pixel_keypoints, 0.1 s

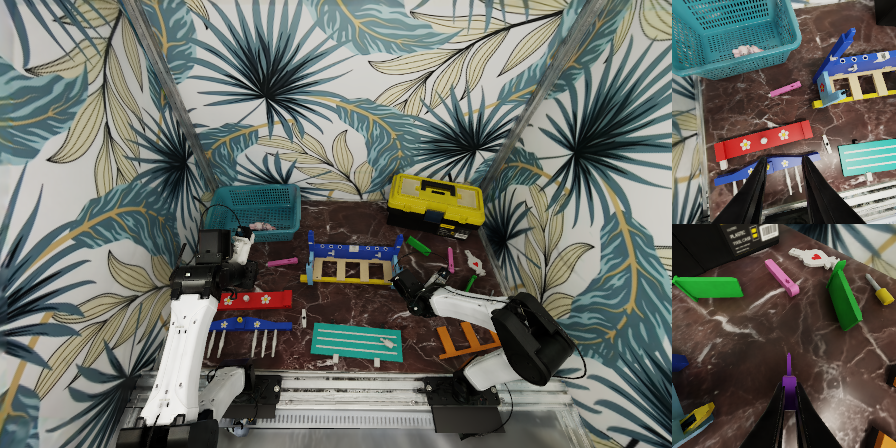R 312 237 905, 47 7 88, 71 56 -42, 12. L -239 127 737, 9 9 99, 98 15 -11, 38. Camera 893, 2 -63 -78

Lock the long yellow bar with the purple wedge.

R589594462590591466595598472 L392575500423571501405566500
